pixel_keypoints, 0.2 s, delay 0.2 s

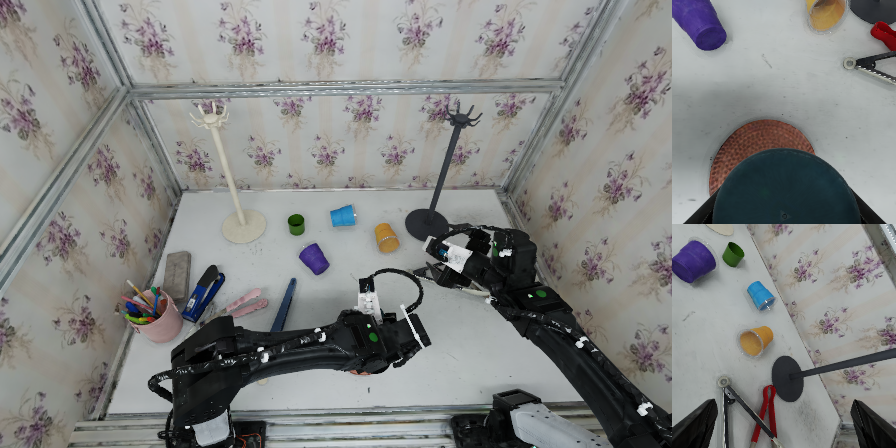R 239 51 790, -45 -35 82, 43 -89 -15, 93. L 79 221 793, 6 -5 100, 99 -12 -6, 66. Camera 877, 0 -64 -77

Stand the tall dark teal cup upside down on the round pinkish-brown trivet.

R647571502593569502618499501 L536688519545649519513650511
